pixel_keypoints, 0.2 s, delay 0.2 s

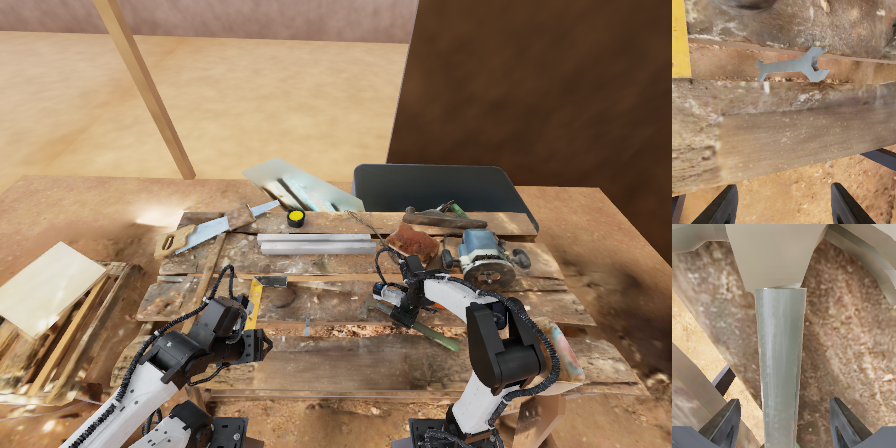R 200 292 881, -18 61 77, 49 -62 61, 59. L -193 305 689, 37 35 86, 92 -26 -29, 59. Camera 869, 3 -65 -76

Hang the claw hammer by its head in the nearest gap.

R575615502556650507564622499 L389681496436673499413678498
